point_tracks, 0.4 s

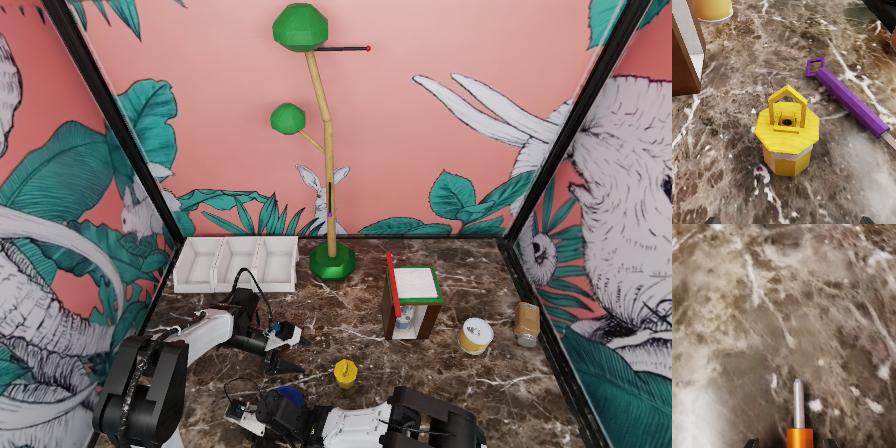R -200 461 763, -76 31 57, 23 -70 68, 27. L -78 312 786, 91 37 19, -15 71 -69, 59. Camera 882, -1 -70 -71
0: (283.6, 427.7, 0.694)
1: (244.2, 437.3, 0.747)
2: (252.5, 414.3, 0.779)
10: (254.6, 340.5, 0.764)
11: (299.3, 373.2, 0.759)
12: (306.6, 340.3, 0.814)

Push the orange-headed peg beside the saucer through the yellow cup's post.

0: (284.4, 426.7, 0.698)
1: (245.3, 436.7, 0.750)
2: (253.3, 414.1, 0.782)
10: (254.6, 340.4, 0.764)
11: (299.4, 373.2, 0.759)
12: (306.6, 340.2, 0.814)
